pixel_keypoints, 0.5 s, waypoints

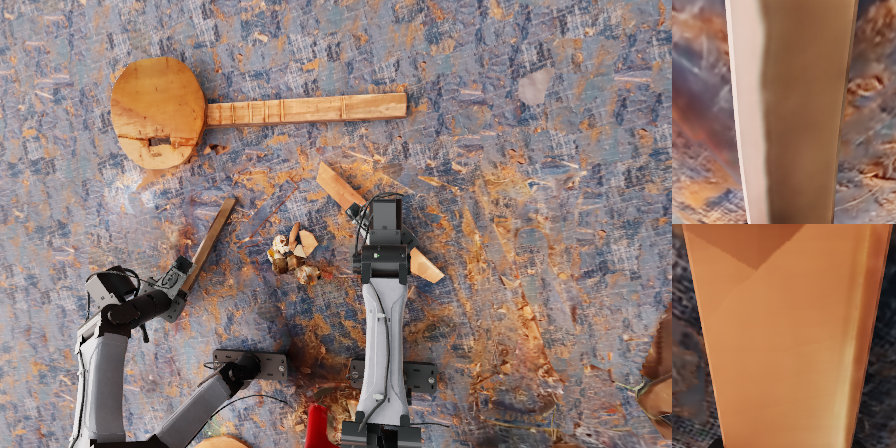R 125 40 772, 23 -8 97, 67 -71 -22, 49. L -387 168 881, 13 -7 99, 85 52 -7, 28. Camera 803, -19 11 -98

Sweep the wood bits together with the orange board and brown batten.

R566518509558524507579496510 L311608525349596521336583521
